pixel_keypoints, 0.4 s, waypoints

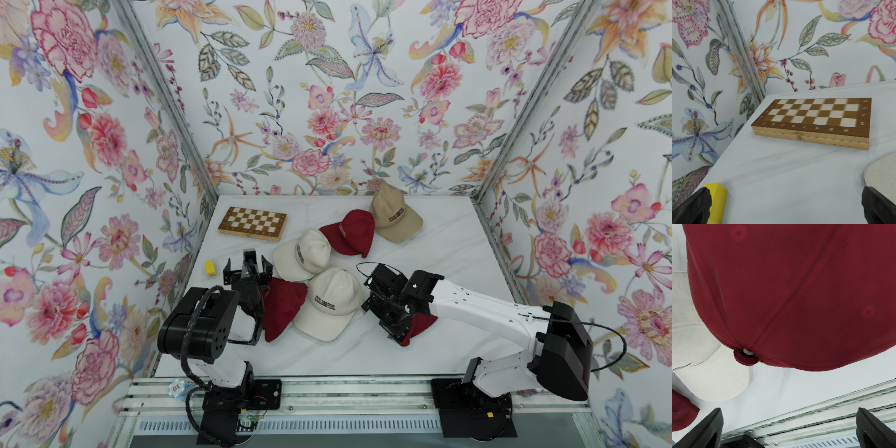R 116 272 773, -24 57 79, 72 65 -25, 84. L -282 115 884, -31 -67 68, 92 -4 38, 94. Camera 877, 0 -64 -77

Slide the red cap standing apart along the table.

R560631502530633503556671503 L415601500
